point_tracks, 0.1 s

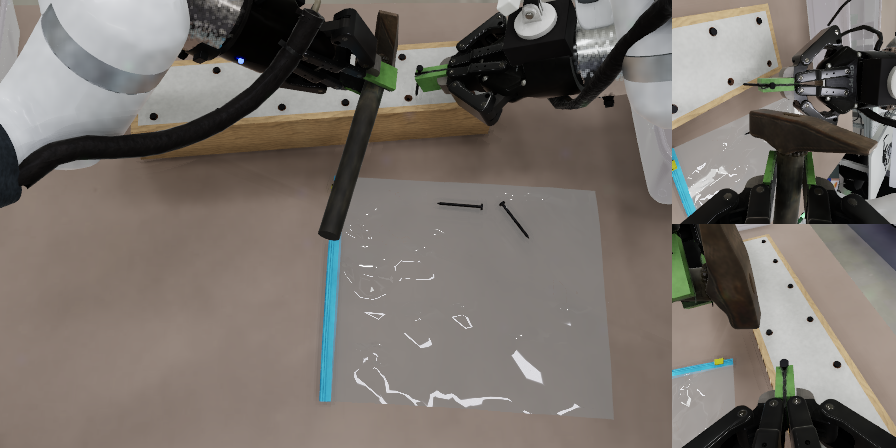R 99 -153 917, -84 6 54, 22 -87 44, 2. L 38 -138 836, 80 27 54, 59 -19 -78, 23. Camera 854, 0 -45 -89
0: (539.6, 60.8, 0.852)
1: (427.9, 87.3, 0.912)
2: (431.5, 71.0, 0.922)
10: (271.0, 32.6, 0.772)
11: (389.8, 73.5, 0.820)
12: (362.0, 87.7, 0.853)

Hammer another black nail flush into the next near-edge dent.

0: (533.6, 57.6, 0.855)
1: (422.1, 82.8, 0.914)
2: (425.4, 67.8, 0.923)
10: (277.9, 36.3, 0.777)
11: (387.9, 80.4, 0.834)
12: (374.9, 87.0, 0.850)
